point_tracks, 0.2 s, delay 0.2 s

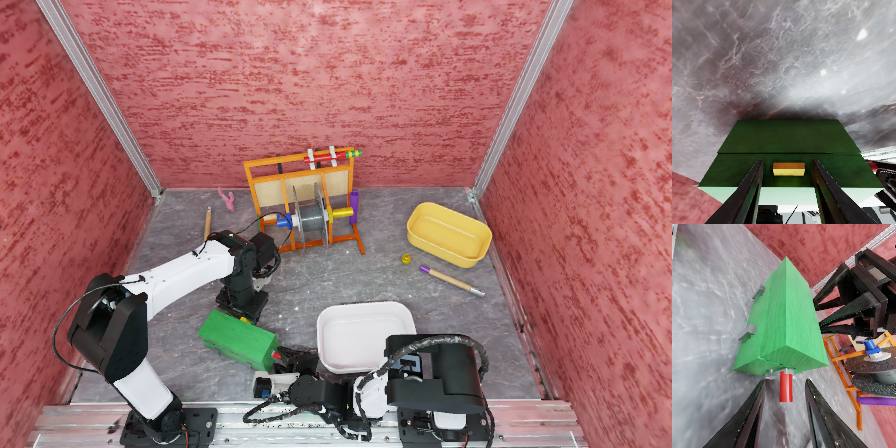R -131 316 796, -69 -27 68, 26 -96 -13, 40. L -221 230 833, -7 74 67, 93 30 -23, 49. Camera 883, 0 -63 -77
0: (312.8, 389.2, 0.715)
1: (277.2, 370.1, 0.799)
2: (283.2, 346.8, 0.792)
10: (240.6, 287.2, 0.753)
11: (258.4, 322.4, 0.825)
12: (234.1, 312.4, 0.841)

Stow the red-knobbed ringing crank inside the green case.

0: (312.2, 389.1, 0.717)
1: (276.6, 369.8, 0.802)
2: (282.7, 346.8, 0.794)
10: (240.5, 288.3, 0.754)
11: (258.2, 323.5, 0.825)
12: (234.1, 313.6, 0.841)
